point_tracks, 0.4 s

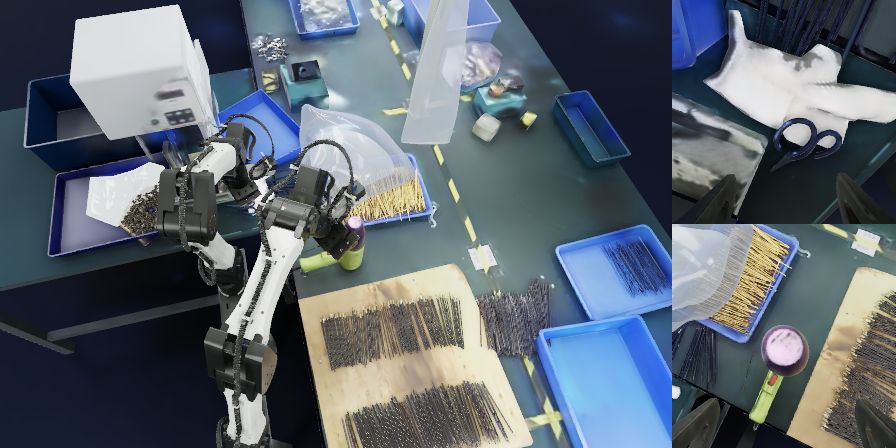R 8 10 954, 43 11 89, 62 69 -38, 94. L -264 -88 1209, -7 33 94, 57 79 -23, 70. Camera 1087, 0 -48 -88
0: (313.6, 222.3, 0.847)
1: (324.1, 210.9, 0.976)
2: (355.7, 246.4, 0.932)
10: (236.3, 174.0, 1.096)
11: (250.9, 205.2, 1.198)
12: (234.1, 180.5, 1.219)

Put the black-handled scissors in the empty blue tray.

0: (313.6, 222.3, 0.847)
1: (324.1, 210.9, 0.976)
2: (355.7, 246.5, 0.932)
10: (237.2, 174.0, 1.095)
11: (251.6, 206.1, 1.196)
12: (235.7, 181.5, 1.219)
